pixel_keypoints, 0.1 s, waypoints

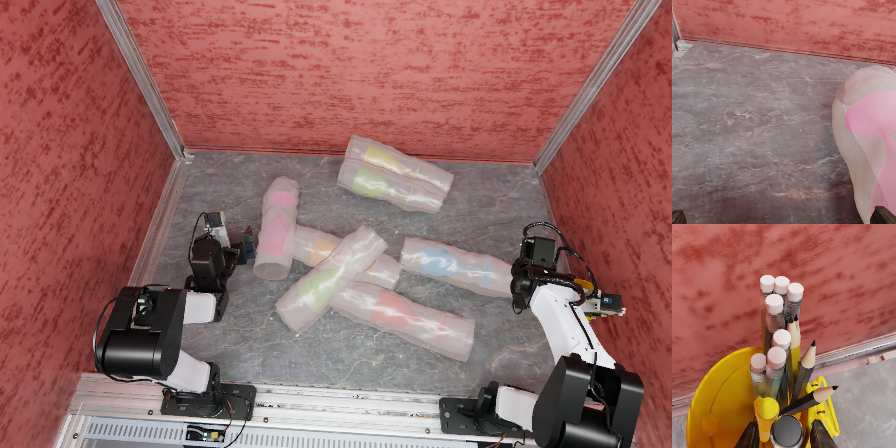R 528 179 832, 85 30 44, -22 95 -23, 28. L -269 21 987, -1 -61 79, 100 -7 -5, 93. Camera 941, 0 -53 -85

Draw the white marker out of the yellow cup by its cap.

R708606501742609501741638503
